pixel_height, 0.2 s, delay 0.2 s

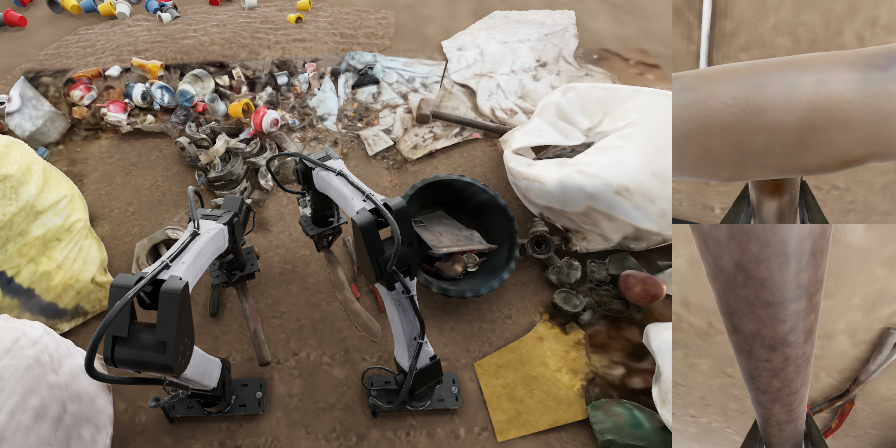R -15 824 478, 1 98 -21, 86 10 50, 24. L -210 829 378, -2 100 -1, 92 2 39, 28. Camera 901, 2 83 55, 100 -2 0

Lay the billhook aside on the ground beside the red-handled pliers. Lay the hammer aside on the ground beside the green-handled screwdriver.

R340284094496422497476 L196304089509420505472
